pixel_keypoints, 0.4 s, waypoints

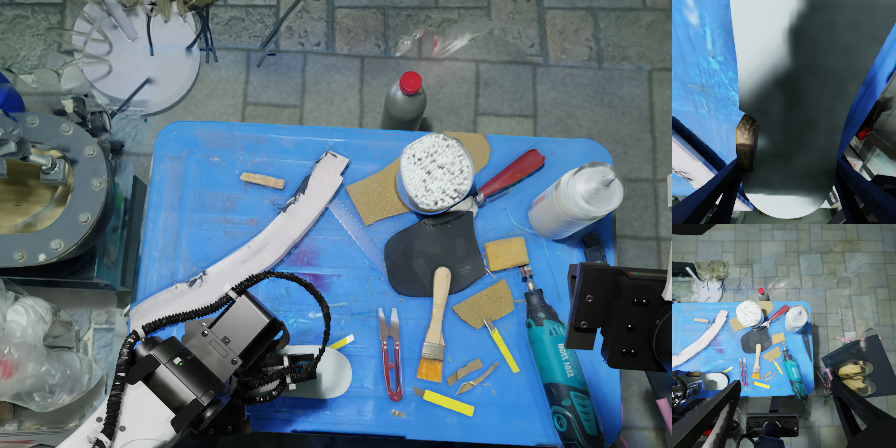R 244 45 501, 5 -32 95, 100 6 -3, 94. L -137 187 775, 0 19 98, 11 97 -19, 87. Camera 826, 0 -20 -98

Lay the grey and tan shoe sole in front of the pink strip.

R868698500 L375726512397790508390654511
